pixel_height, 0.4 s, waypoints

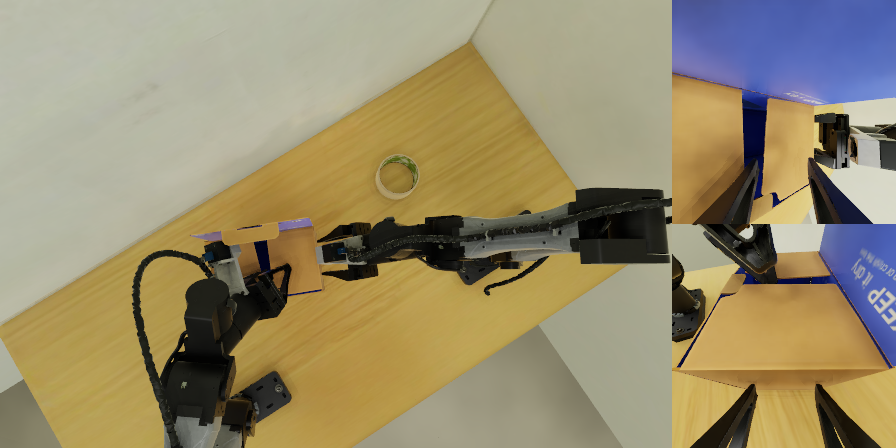R -19 845 37, -86 50 -12, -14 -1 99, 59. L -107 777 6, 42 69 59, 77 -61 17, 51. Camera 949, 0 99 12, 100 0 0

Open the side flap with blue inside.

R326257105500500500501 L278268168505499500499
